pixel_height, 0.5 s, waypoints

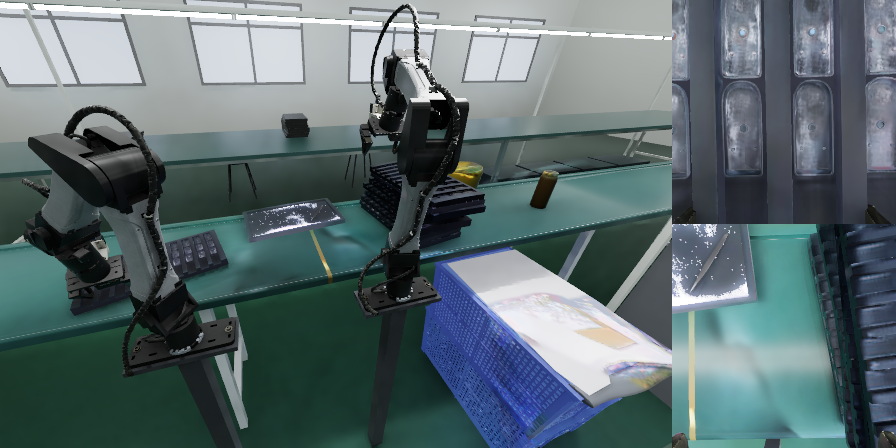R 129 201 789, -14 89 44, 96 2 27, 93. L -572 480 510, -22 91 36, 86 0 52, 78. Camera 509, 0 50 87, 100 0 0

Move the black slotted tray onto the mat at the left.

R381151307500504500476 L111288030500500499515
